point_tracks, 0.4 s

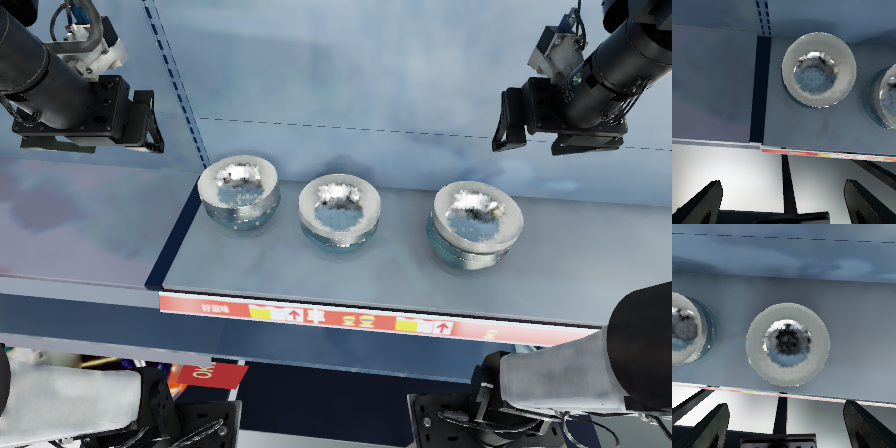R 255 -104 450, -5 27 96, 100 4 4, 81. L -266 -99 424, 2 24 97, 100 0 -2, 86. Camera 575, 2 -63 -78
0: (601.4, 84.8, 0.334)
1: (491.5, 143.2, 0.448)
2: (566.0, 147.2, 0.452)
10: (39.6, 82.5, 0.308)
11: (165.0, 144.3, 0.423)
12: (81.3, 144.6, 0.426)

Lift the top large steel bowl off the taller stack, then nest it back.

0: (601.2, 108.0, 0.361)
1: (508.5, 161.9, 0.475)
2: (564.8, 174.9, 0.469)
10: (97.3, 87.3, 0.320)
11: (198.6, 148.7, 0.435)
12: (129.5, 142.0, 0.440)
